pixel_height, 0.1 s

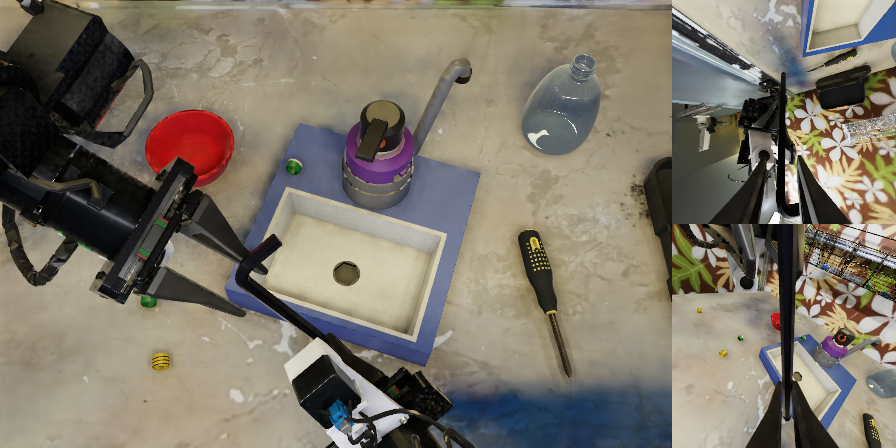R -2 523 164, -49 26 83, 77 -33 55, 10. L -69 440 188, 79 54 -29, 43 -16 89, 30. Camera 696, 0 88 48, 100 0 0

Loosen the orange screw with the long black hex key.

R331353173500500500490 L248289252501500500499
